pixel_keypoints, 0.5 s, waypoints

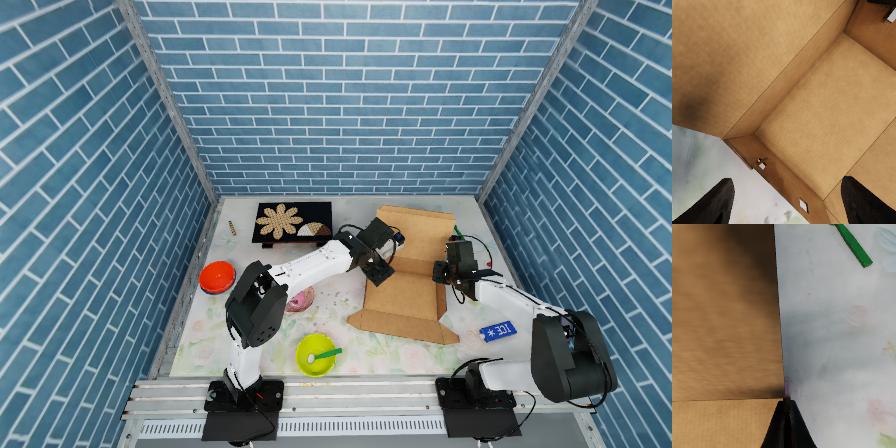R 351 149 924, 9 3 100, 99 14 -9, 5. L 127 126 861, 38 28 88, 54 70 -46, 78. Camera 889, 1 -64 -77

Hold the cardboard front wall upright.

R619576500605567500608569501 L540575450547628435539575459
